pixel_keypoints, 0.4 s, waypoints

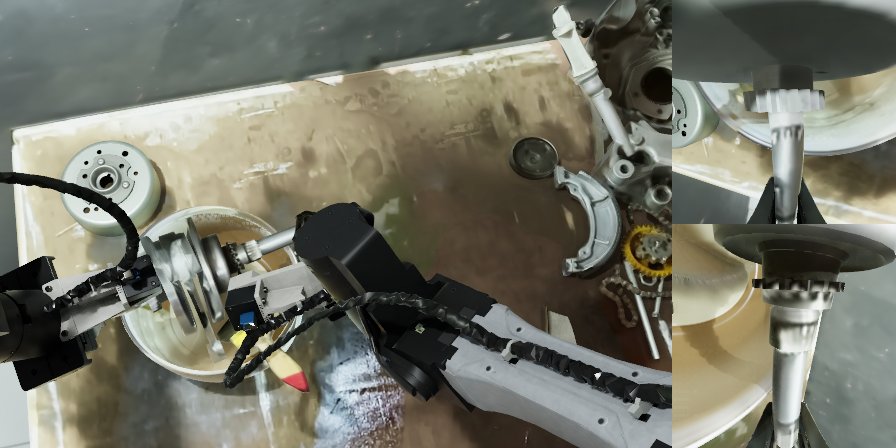R -27 4 773, -41 -39 83, -28 -81 -52, 18. L -236 90 739, 22 6 97, 39 91 -15, 15. Camera 822, 0 -33 -94

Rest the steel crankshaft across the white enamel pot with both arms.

R528596510481532505475508517 L181658510261667509254640507
